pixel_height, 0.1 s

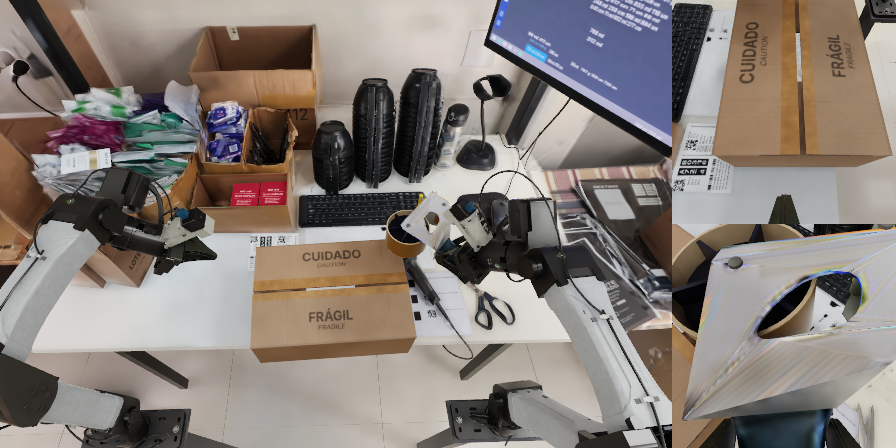R 218 676 380, -56 69 46, 71 10 70, 51. L -252 651 361, 76 65 4, 7 -2 -100, 0. Camera 911, -1 83 55, 100 1 0

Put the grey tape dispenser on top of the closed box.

R438256224499507496461 L210256259500500500500
